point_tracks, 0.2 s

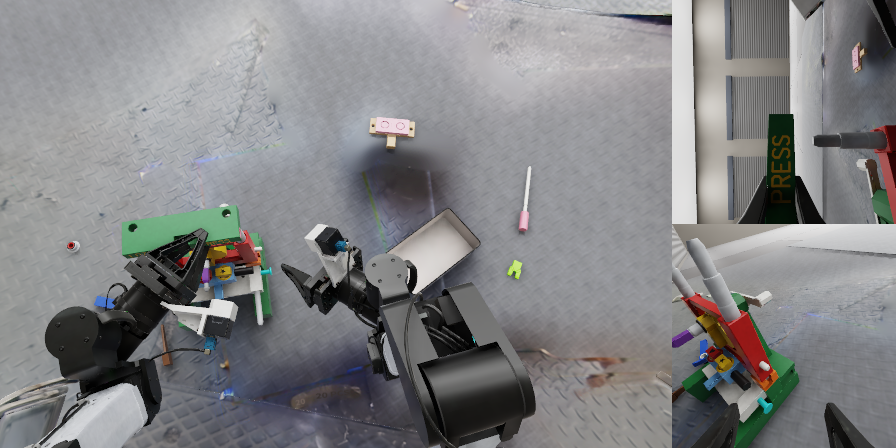R -58 53 758, -79 -42 45, 61 -65 46, 63. L -187 22 635, 58 -76 29, -1 35 94, 18. Camera 875, 0 -36 -93
0: (359.8, 291.8, 0.704)
1: (284.2, 273.8, 0.739)
2: (316.6, 239.5, 0.777)
10: (140.1, 311.0, 0.600)
11: (204.5, 244.1, 0.653)
12: (197.1, 235.3, 0.617)

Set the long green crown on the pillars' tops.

0: (359.8, 291.8, 0.704)
1: (284.1, 273.8, 0.739)
2: (316.5, 239.6, 0.777)
10: (141.2, 311.0, 0.603)
11: (204.1, 242.9, 0.647)
12: (200.3, 238.2, 0.629)
